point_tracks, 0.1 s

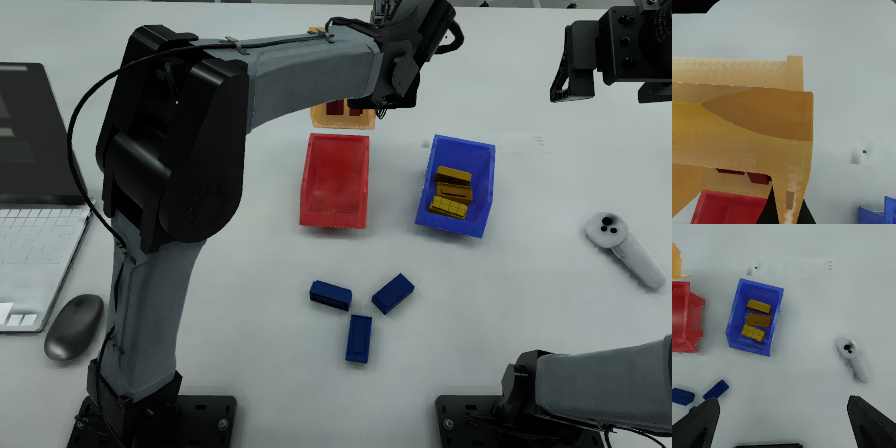R 282 -139 407, 3 13 99, 100 2 -3, 92. L 64 -227 645, -5 -28 96, 100 -2 4, 7. Camera 567, 0 -58 -81
0: (709.6, 16.1, 0.288)
1: (549.5, 91.6, 0.408)
2: (658.0, 92.1, 0.405)
10: (386.4, 83.2, 0.530)
11: (382.0, 88.2, 0.645)
12: (366.2, 88.2, 0.644)

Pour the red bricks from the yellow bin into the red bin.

0: (709.7, 16.0, 0.288)
1: (549.5, 91.5, 0.408)
2: (658.0, 92.0, 0.405)
10: (382.4, 100.6, 0.511)
11: (377.0, 85.5, 0.617)
12: (364.5, 85.5, 0.616)
